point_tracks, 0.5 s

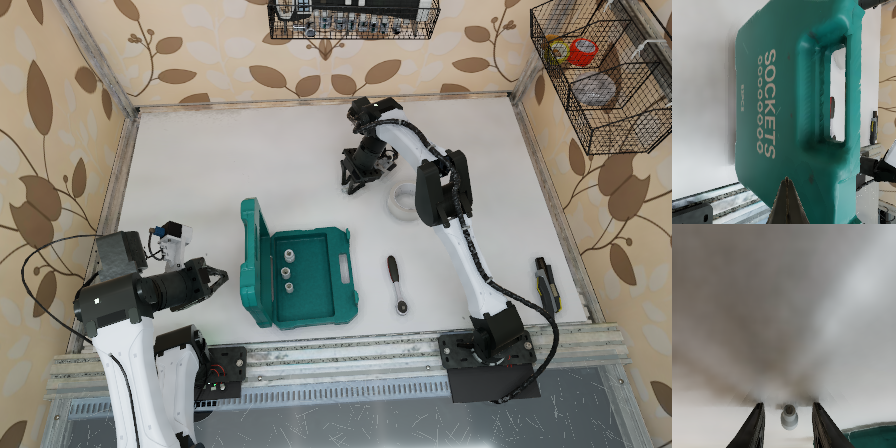R 34 -100 1089, -38 62 69, 46 77 -44, 31. L -212 98 766, 55 -9 83, 75 -39 -54, 0. Camera 917, 0 -49 -87
0: (368.2, 152.5, 1.006)
1: (344.2, 179.2, 1.100)
2: (353.4, 193.2, 1.078)
10: (164.1, 291.1, 0.666)
11: (225.3, 274.9, 0.760)
12: (218.8, 278.3, 0.771)

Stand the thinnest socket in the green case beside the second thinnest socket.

0: (368.1, 152.4, 1.006)
1: (345.4, 180.9, 1.097)
2: (351.9, 190.8, 1.082)
10: (164.1, 291.1, 0.666)
11: (225.3, 274.9, 0.760)
12: (218.9, 278.4, 0.771)
